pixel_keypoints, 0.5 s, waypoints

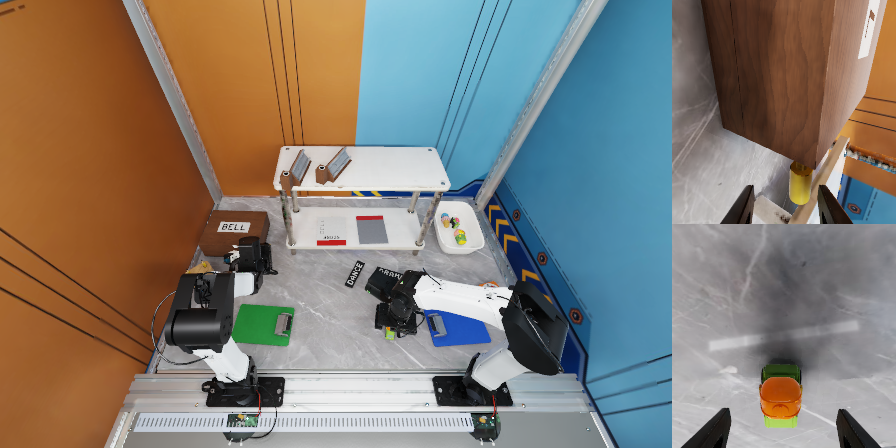R 168 312 823, -1 66 75, 99 13 -11, 69. L -247 93 971, -2 -27 96, 2 -96 -27, 42. Camera 863, 1 -65 -76

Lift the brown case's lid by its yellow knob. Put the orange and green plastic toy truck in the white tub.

R561632520538652520570660520 L423554514431519510432547514
